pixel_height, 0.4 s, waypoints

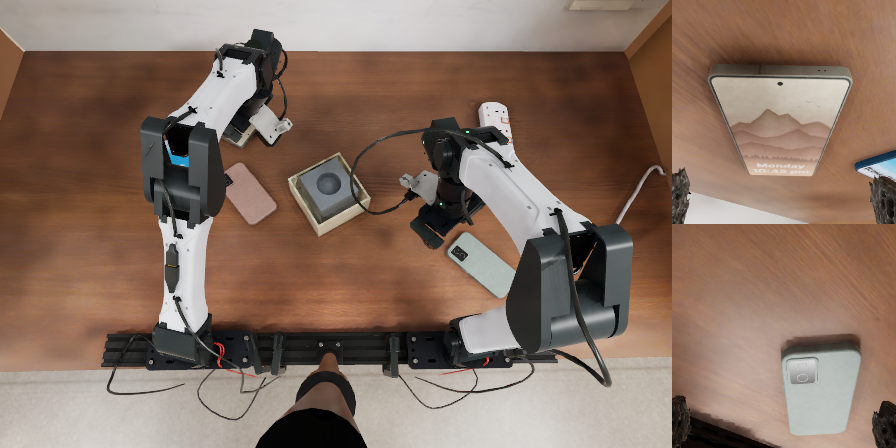R 227 710 246, 16 98 -15, 76 -2 65, 90. L -219 740 523, -42 88 24, -51 -1 -86, 90. Camera 806, 1 94 34, 100 -1 0

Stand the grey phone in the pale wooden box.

R467232085484493484501 L237118067
